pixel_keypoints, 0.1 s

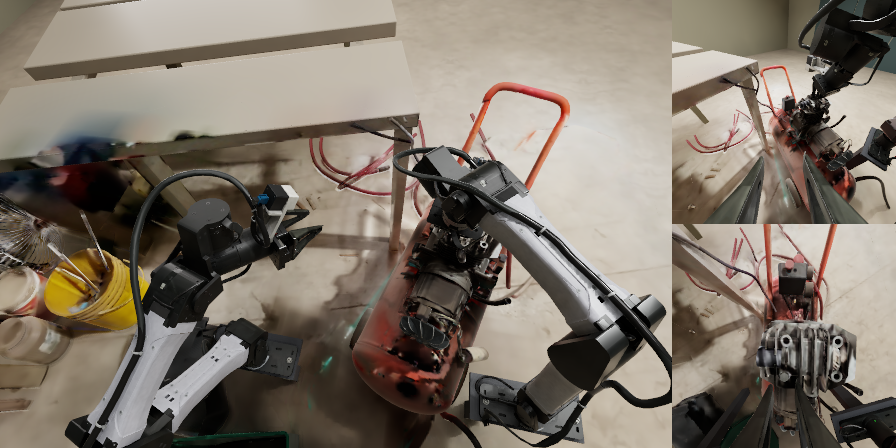R 248 -6 723, 28 11 95, 89 36 -30, 20. L -49 -3 635, 82 -33 46, 55 69 -47, 38. Camera 1343, -9 -49 -87

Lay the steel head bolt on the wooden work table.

R617491529608500522623508524 L431548524500531497488498495
